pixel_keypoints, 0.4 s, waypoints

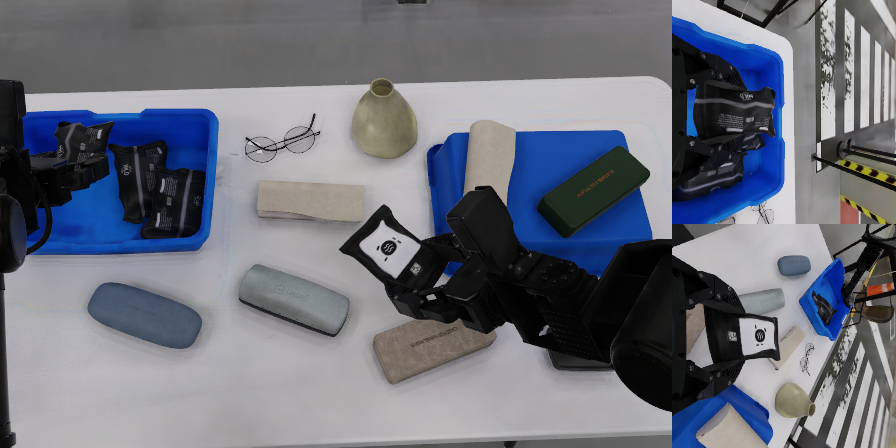R 92 55 772, -52 -11 85, 68 -65 34, 68. L -372 -91 881, 1 -30 95, 100 1 0, 65. Camera 852, 0 -46 -89

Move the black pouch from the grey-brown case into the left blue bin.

R622591504534619493564542497 L208453556269423549218423549
